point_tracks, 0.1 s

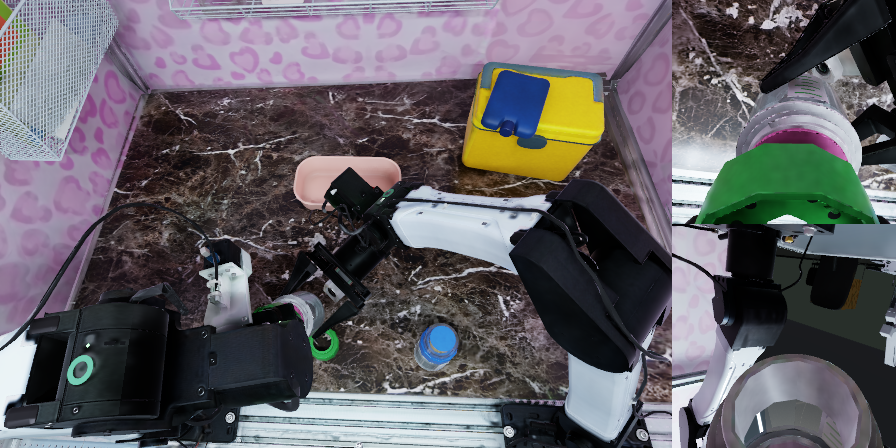R -47 126 559, -71 70 -10, 70 67 -25, 66. L -78 135 479, 25 6 97, 93 -28 -22, 68. Camera 699, -8 -46 -88
0: (361.5, 252.9, 0.571)
1: (282.9, 290.8, 0.570)
2: (323.6, 334.3, 0.549)
10: (219.5, 361.0, 0.363)
11: (304.7, 325.8, 0.469)
12: (240.7, 341.6, 0.488)

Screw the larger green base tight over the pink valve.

0: (361.5, 252.9, 0.571)
1: (292.5, 301.0, 0.565)
2: (313.5, 323.5, 0.554)
10: (219.4, 358.8, 0.363)
11: (291.3, 327.0, 0.472)
12: (257.3, 335.6, 0.484)
